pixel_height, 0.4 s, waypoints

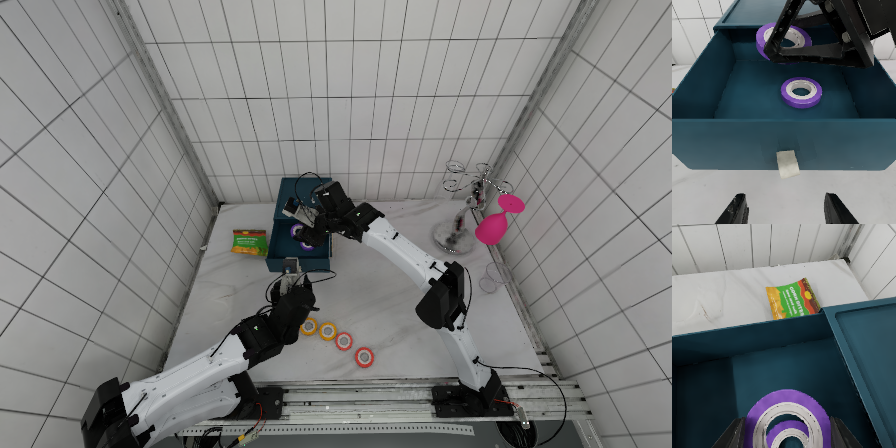R -113 634 511, -74 61 29, 28 -12 95, 51. L -113 672 371, 0 38 93, 100 1 0, 47. Camera 875, -1 76 64, 100 1 0

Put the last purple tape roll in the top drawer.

R290237197504493504460 L297279203500500500499
